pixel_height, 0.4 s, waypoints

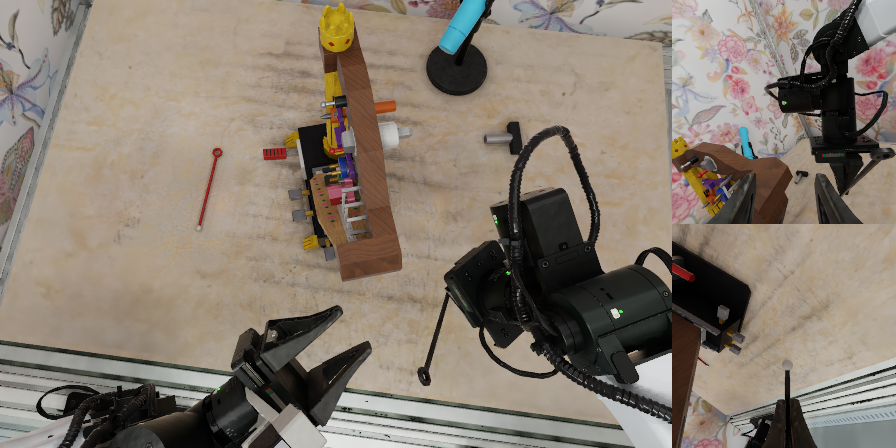R 147 583 66, -30 94 16, 55 30 -78, 3. L 6 436 8, 80 -22 55, 59 41 -70, 42. Camera 764, -1 97 25, 100 1 0

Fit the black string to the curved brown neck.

R451292190498505501497 L365367296481504501501
